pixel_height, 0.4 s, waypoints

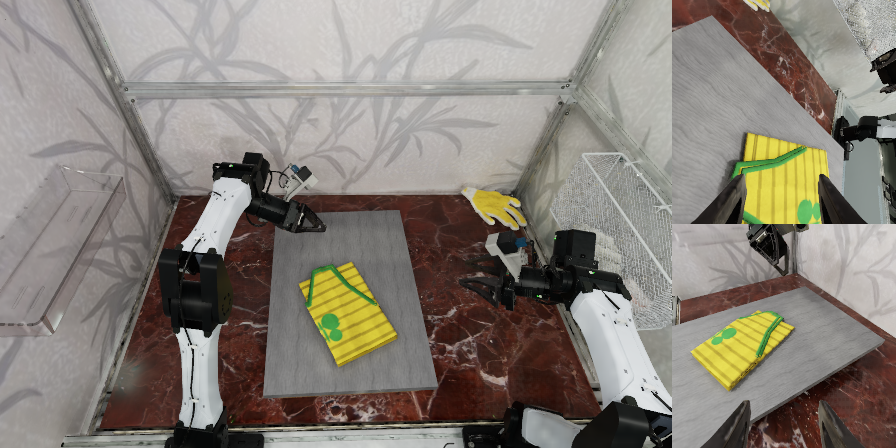R 271 634 416, -84 35 41, 45 2 89, 49. L -41 656 558, 87 49 -3, 35 -66 -66, 50. Camera 897, 0 76 65, 100 0 0

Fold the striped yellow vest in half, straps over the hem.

R469273264500500500501 L316225246504499505501
